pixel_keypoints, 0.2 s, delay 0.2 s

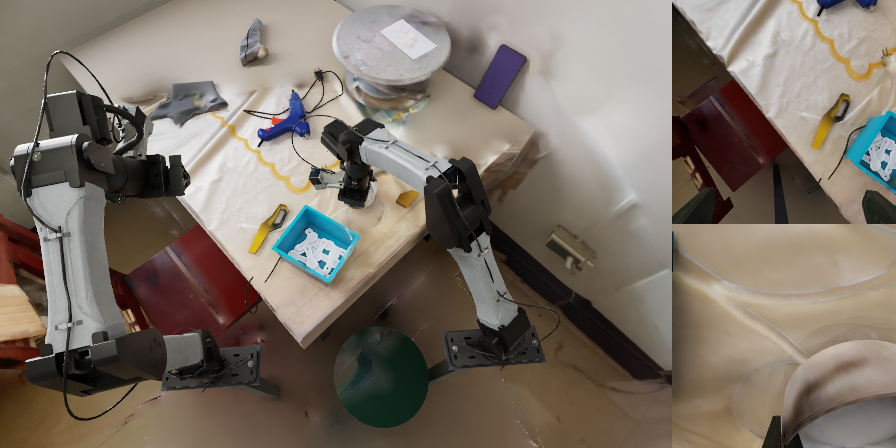R 45 -54 958, -3 49 87, 26 -84 48, 4. L -319 -78 682, 7 -3 100, 99 -8 -7, 92. Camera 870, -2 -47 -88

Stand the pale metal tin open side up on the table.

R518429506516473509517466504 L276429489348437497284444486
